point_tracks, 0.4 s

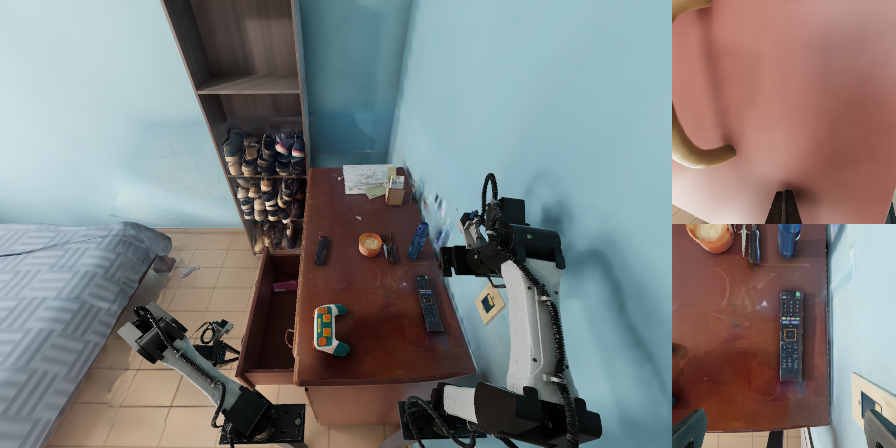R 311 106 642, -1 30 95, 100 2 1, 94. L -325 447 866, 92 20 34, 39 -63 -67, 0. Camera 839, 0 -70 -72
0: (487.5, 257.8, 0.528)
1: (437.3, 265.7, 0.642)
2: (482.5, 266.5, 0.643)
10: (201.2, 354.8, 0.825)
11: (240.5, 355.0, 0.859)
12: (239.7, 356.7, 0.873)

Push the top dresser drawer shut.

0: (487.5, 257.8, 0.528)
1: (437.3, 265.7, 0.642)
2: (482.5, 266.5, 0.642)
10: (227.6, 355.5, 0.819)
11: (266.2, 355.8, 0.837)
12: (265.8, 358.0, 0.850)
